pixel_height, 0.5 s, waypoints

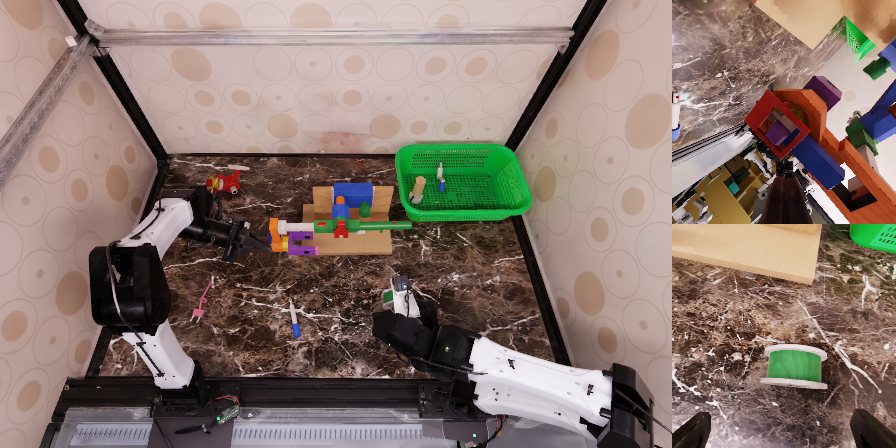R 146 807 270, -9 70 70, 98 -6 19, 89. L -172 752 407, 90 43 -7, 37 -67 64, 0. Camera 912, 0 85 53, 100 0 0

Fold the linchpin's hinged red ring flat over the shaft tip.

R402314082491509505501 L264246162500500499501
